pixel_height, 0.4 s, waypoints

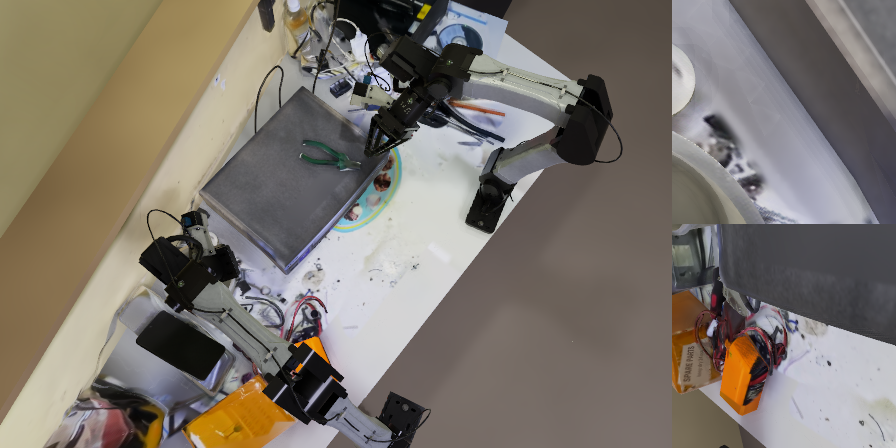R 71 974 456, -59 61 -53, 42 79 44, 42. L -239 1063 263, 10 84 53, 94 -26 23, 17. Camera 1198, -1 96 30, 100 1 0

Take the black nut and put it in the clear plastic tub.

R381130235523493509501 L202264086476479512496
